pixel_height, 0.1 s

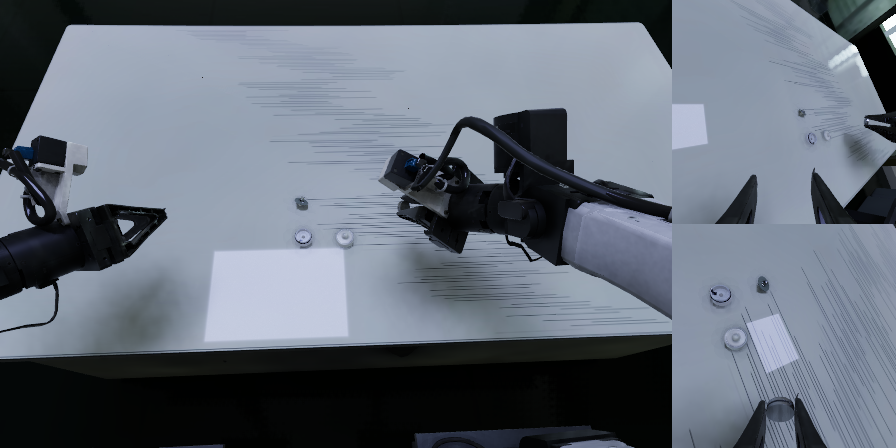R 114 471 279, -56 71 43, 37 -26 89, 19. L -226 432 234, 58 50 64, 76 -61 -22, 38. Camera 561, 2 88 47, 100 -3 0

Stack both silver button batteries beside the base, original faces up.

R381196126501495548495 L179215134497500476499
